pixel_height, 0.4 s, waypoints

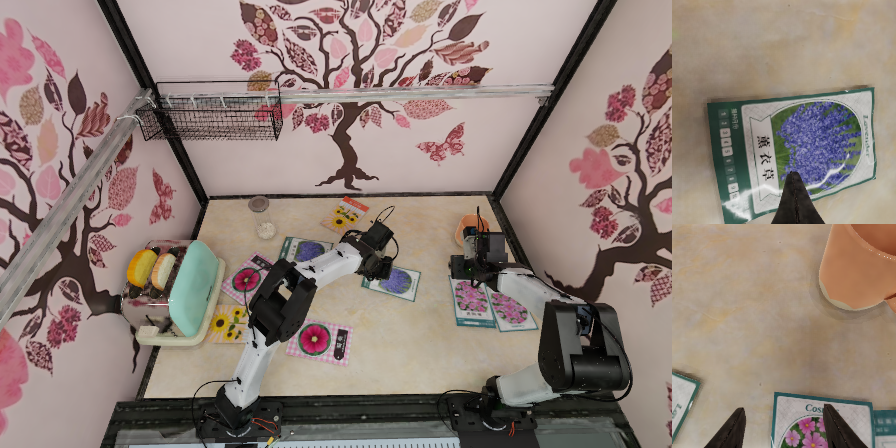R 370 812 506, -4 80 60, 100 3 3, 57. L 134 839 498, 39 88 27, 88 -27 -40, 0. Camera 888, -1 77 64, 100 1 0

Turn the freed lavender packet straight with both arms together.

R443273089493496514479 L381272049500500500500
